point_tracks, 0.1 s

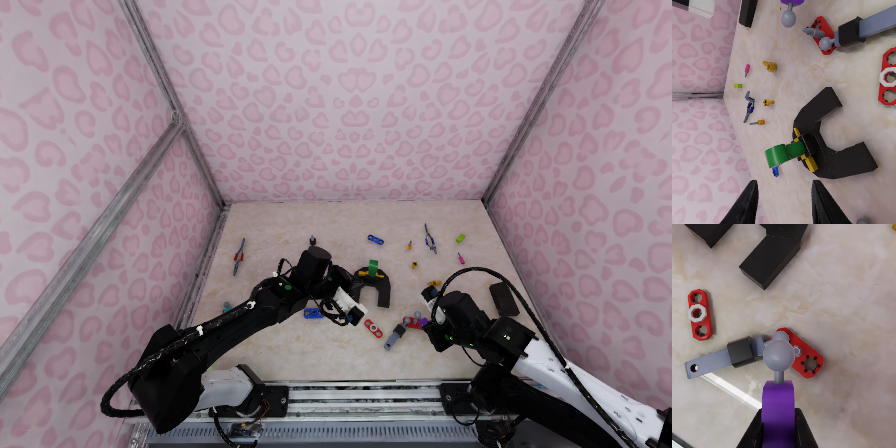R 257 286 777, -29 23 93, 88 -32 36, 17. L 54 174 774, 76 14 64, -44 83 34, 36. Camera 872, -1 -66 -75
0: (458.9, 332.5, 0.666)
1: (423.5, 329.9, 0.771)
2: (433.6, 323.9, 0.784)
10: (321.2, 287.4, 0.697)
11: (350.9, 294.7, 0.783)
12: (360.2, 279.3, 0.764)

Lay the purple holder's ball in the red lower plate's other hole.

0: (457.0, 338.0, 0.687)
1: (429.6, 331.3, 0.800)
2: (435.7, 329.0, 0.805)
10: (320.4, 285.4, 0.688)
11: (346.5, 294.3, 0.781)
12: (355.7, 277.2, 0.770)
